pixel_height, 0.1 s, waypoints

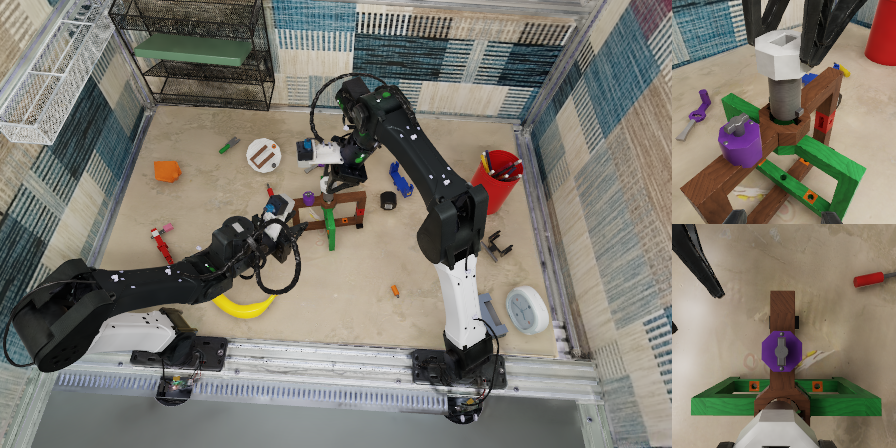R 1 744 530, -48 88 -8, -15 1 99, 36. L -70 791 455, 66 28 69, 72 -1 -69, 34. Camera 946, 2 87 49, 100 -2 0

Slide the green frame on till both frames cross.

R330181201500501501464 L297220156500500500501
